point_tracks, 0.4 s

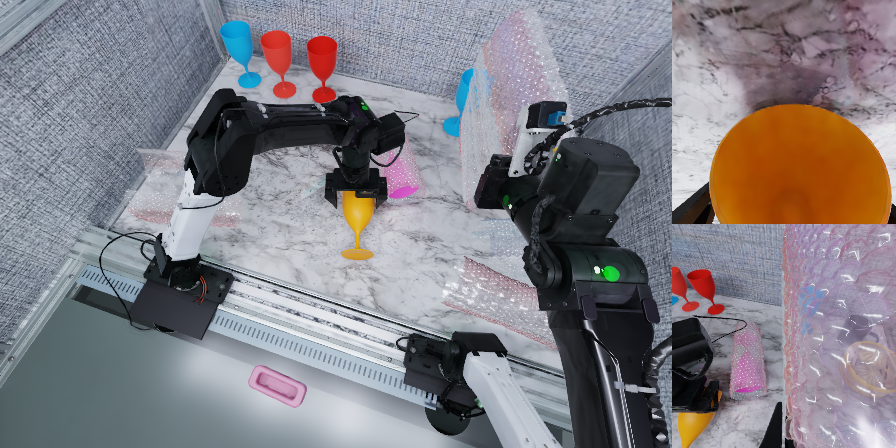R 256 -100 496, 4 -61 79, 100 4 -2, 2. L 49 -49 755, 5 59 81, 100 1 -8, 92. Camera 710, 0 -44 -90
0: (530.5, 203.5, 0.402)
1: (489.7, 161.0, 0.497)
2: (503.7, 161.5, 0.496)
10: (356.0, 167.6, 0.659)
11: (379.4, 204.2, 0.751)
12: (333.0, 203.8, 0.760)

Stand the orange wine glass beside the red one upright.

0: (530.5, 203.5, 0.402)
1: (490.4, 161.1, 0.497)
2: (503.1, 161.5, 0.496)
10: (356.1, 171.3, 0.668)
11: (378.2, 205.6, 0.760)
12: (337.9, 205.9, 0.771)
